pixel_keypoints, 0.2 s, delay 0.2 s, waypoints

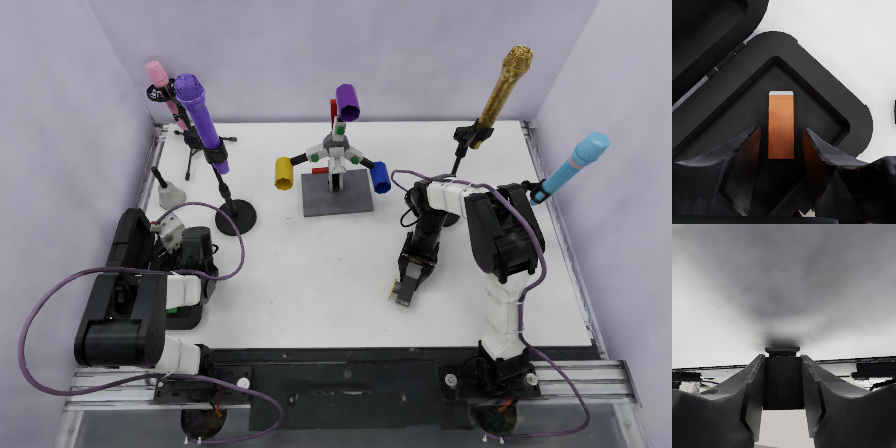R 179 139 995, -15 81 57, 93 32 -20, 32. L -376 84 1019, -61 -26 75, 71 -61 36, 41. Camera 948, -1 -51 -86

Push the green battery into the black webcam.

R587529499569584497578588503 L366576497361536498338563496
